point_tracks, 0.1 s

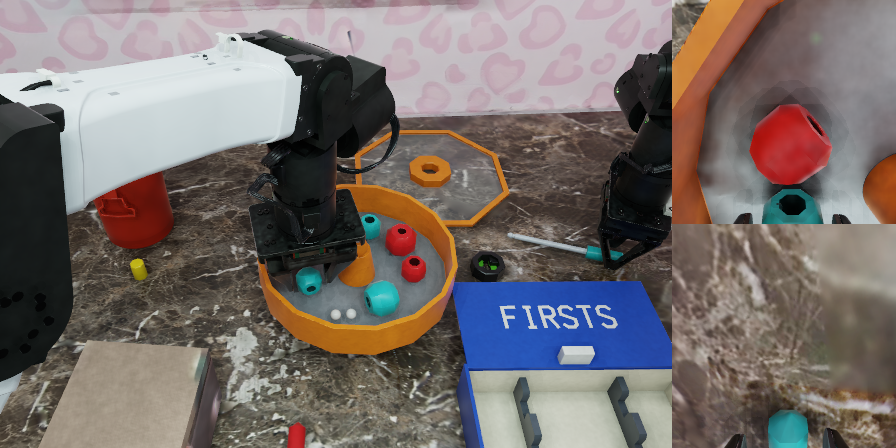R 343 30 714, -1 71 70, -36 65 -67, 37. L -29 53 611, 0 66 75, 97 -18 16, 36. Camera 543, 0 -71 -70
0: (652.0, 172.4, 0.630)
1: (615.0, 232.7, 0.733)
2: (613.2, 263.9, 0.695)
10: (304.5, 195.4, 0.521)
11: (334.2, 269.2, 0.616)
12: (282.6, 279.3, 0.607)

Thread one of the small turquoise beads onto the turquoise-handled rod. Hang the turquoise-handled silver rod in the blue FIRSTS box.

0: (649.8, 178.2, 0.634)
1: (612.9, 237.4, 0.737)
2: (611.9, 268.7, 0.699)
10: (305.3, 199.4, 0.525)
11: (335.0, 271.5, 0.620)
12: (282.8, 281.7, 0.611)
